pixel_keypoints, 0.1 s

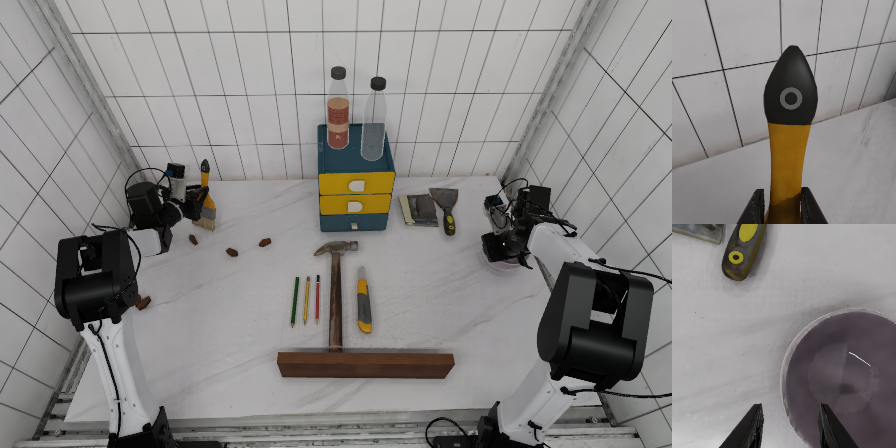R 388 59 884, 4 18 98, 97 -22 0, 36. L -365 -93 979, 37 -55 75, 93 29 -25, 20. Camera 805, 0 -64 -77

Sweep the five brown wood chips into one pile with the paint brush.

R678526500643541500668532500 L337487508371452507365449501
